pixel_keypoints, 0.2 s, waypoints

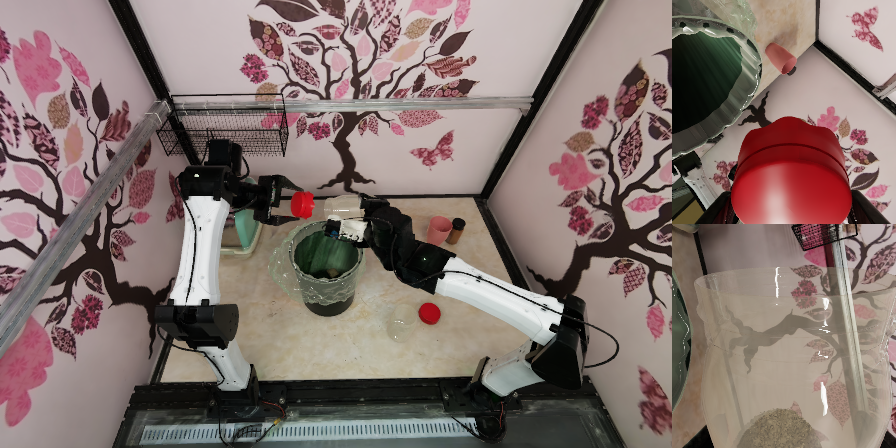R 59 -35 722, -33 -56 76, 17 -83 -53, 74. L -97 -49 692, 78 10 62, 15 -99 -3, 67. Camera 881, 0 -65 -76

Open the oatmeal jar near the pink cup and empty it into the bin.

R545526448528494448529467473 L404476506451476520447502519
